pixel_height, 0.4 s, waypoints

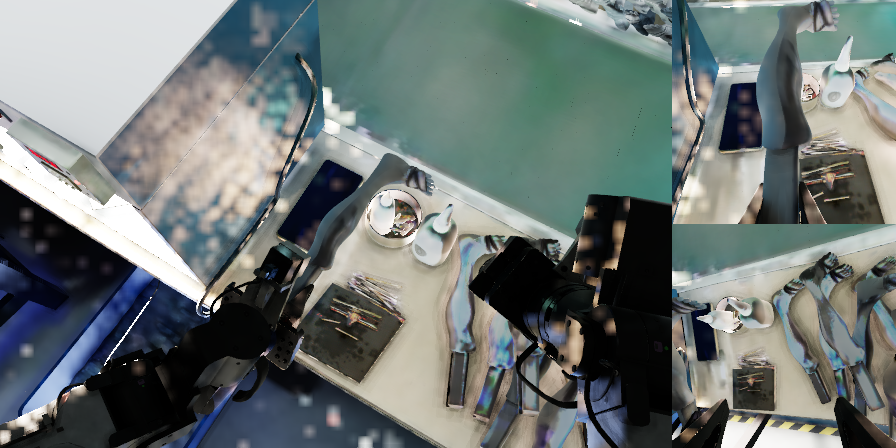R 191 536 160, -2 89 45, 77 31 -56, 79. L -47 637 197, 48 51 71, 82 1 -57, 23. Camera 756, 0 91 41, 100 0 0

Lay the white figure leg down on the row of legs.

R517287227504500500501 L344303139502501497477
